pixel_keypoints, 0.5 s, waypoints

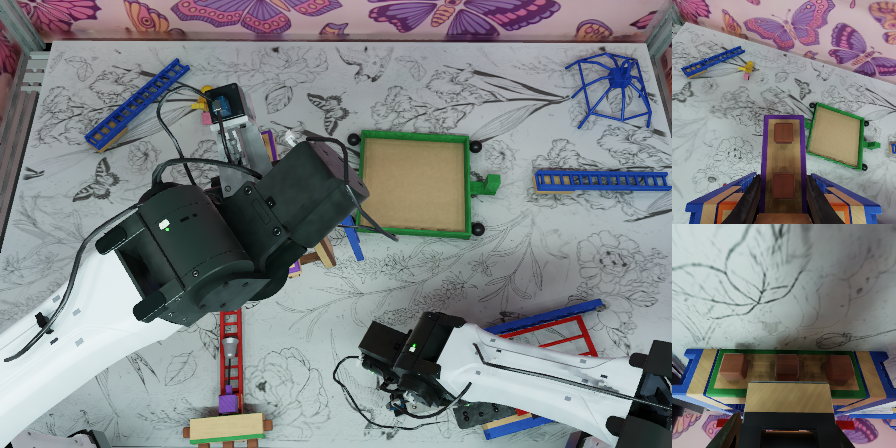R 209 215 795, 50 24 83, -24 -88 40, 54. L -73 -46 608, -5 -41 91, 97 -25 -6, 31. Camera 866, 0 -40 -92

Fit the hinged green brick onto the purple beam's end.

R623732502661777503641691504 L422506500440430502421437498
